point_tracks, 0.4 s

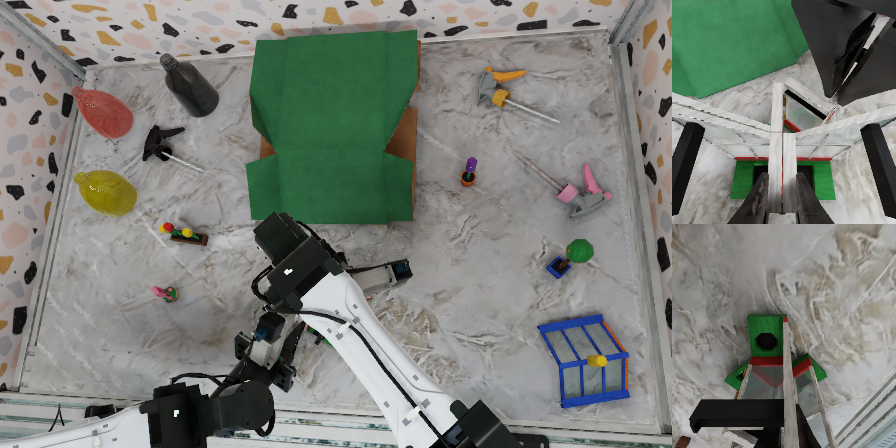R 9 118 739, 17 26 95, 30 91 -30, 9. L -65 161 753, 52 -57 64, 84 46 -28, 18. Camera 844, -17 -27 -95
0: (327.8, 288.7, 0.625)
1: (339.1, 290.1, 0.743)
2: (344.6, 307.4, 0.735)
10: (247.4, 382.6, 0.677)
11: (305.0, 330.4, 0.748)
12: (285.8, 318.0, 0.759)

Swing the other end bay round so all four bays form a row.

0: (329.9, 288.3, 0.618)
1: (341.5, 292.9, 0.735)
2: (346.1, 304.9, 0.728)
10: (241.3, 380.8, 0.671)
11: (298.4, 327.7, 0.742)
12: (288.5, 320.5, 0.748)
